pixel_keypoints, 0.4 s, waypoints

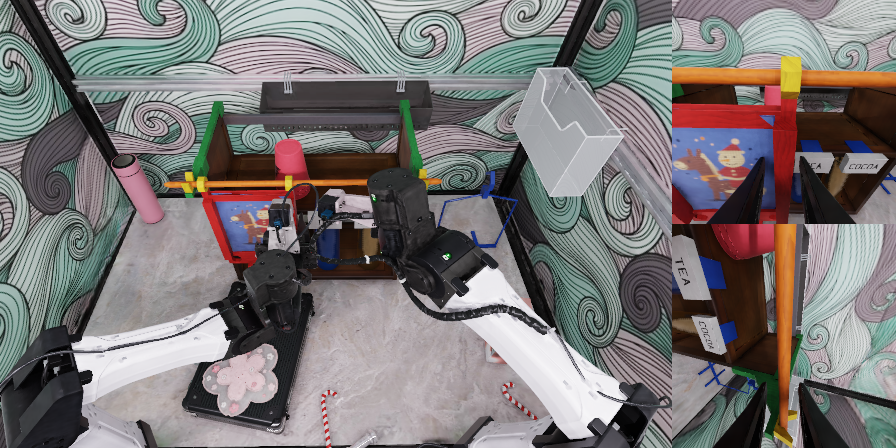R 86 -66 667, -1 -54 84, -1 -84 -54, 34. L -84 -6 725, 0 -76 65, 100 -2 -2, 36. Camera 880, -1 -65 -76

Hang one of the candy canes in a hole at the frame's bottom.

R567517448555480459557432453 L448594480468510485440511484
